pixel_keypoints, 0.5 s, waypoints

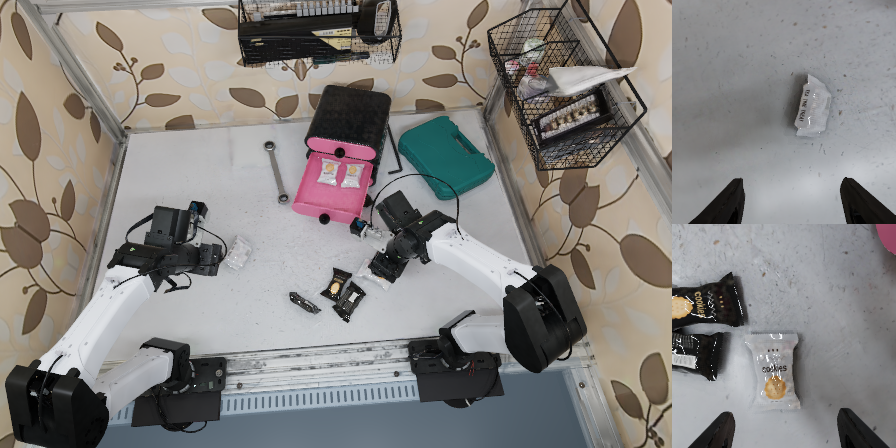R 111 84 969, -25 30 92, 51 -77 39, 64. L -298 70 935, 11 3 99, 98 16 -11, 63. Camera 969, -1 -50 -87

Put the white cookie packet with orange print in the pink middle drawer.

R568539497538584492555538499 L344550500388551500352541500
